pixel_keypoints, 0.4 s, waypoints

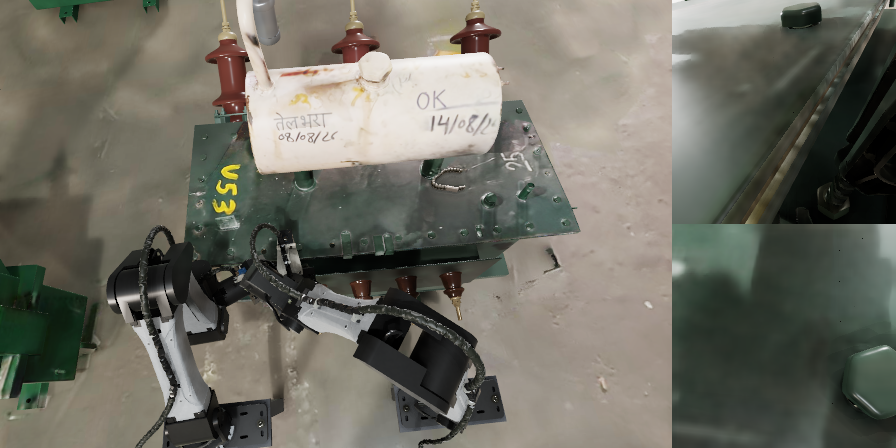R -103 106 866, -15 -22 96, 98 -14 12, 15. L -137 99 907, 82 -42 39, 53 81 -24, 9. Camera 803, -1 -38 -92

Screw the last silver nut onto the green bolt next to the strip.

R458600496451569497460568495 L396599501447572499439552501
